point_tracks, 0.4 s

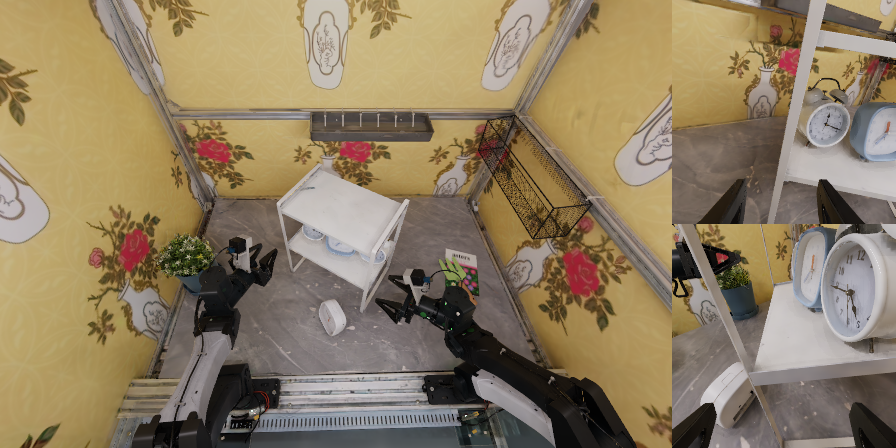R 143 189 788, -86 -30 41, 50 -54 67, 88. L -196 74 781, 43 -64 63, 90 24 -37, 50. Camera 894, 1 -64 -77
0: (428.8, 308.5, 0.739)
1: (378.9, 304.7, 0.752)
2: (393.5, 277.9, 0.825)
10: (238.4, 283.7, 0.705)
11: (276.4, 253.9, 0.769)
12: (256.4, 247.0, 0.794)

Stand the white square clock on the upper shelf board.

0: (414.6, 329.8, 0.723)
1: (365.5, 314.7, 0.754)
2: (388.0, 292.7, 0.820)
10: (238.3, 283.6, 0.705)
11: (276.5, 254.0, 0.768)
12: (256.3, 247.0, 0.794)
